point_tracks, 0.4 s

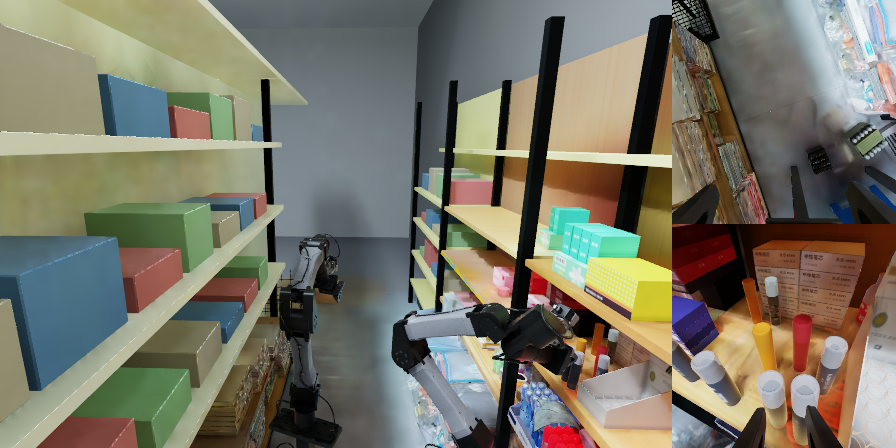R 550 311 865, 87 25 42, 36 24 -90, 30. L -36 261 1299, 16 77 62, 93 9 -36, 92. Camera 574, 0 -98 -21
0: (533.7, 348.8, 0.815)
1: (556.6, 348.5, 0.888)
2: (576.3, 360.3, 0.843)
10: (319.5, 273.8, 1.225)
11: (340.5, 299.4, 1.279)
12: (311.9, 294.2, 1.320)

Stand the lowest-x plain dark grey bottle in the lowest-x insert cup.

0: (536.5, 350.4, 0.812)
1: (563.1, 351.9, 0.877)
2: (582.5, 363.6, 0.830)
10: (319.5, 273.8, 1.225)
11: (340.5, 299.4, 1.279)
12: (311.9, 294.2, 1.319)
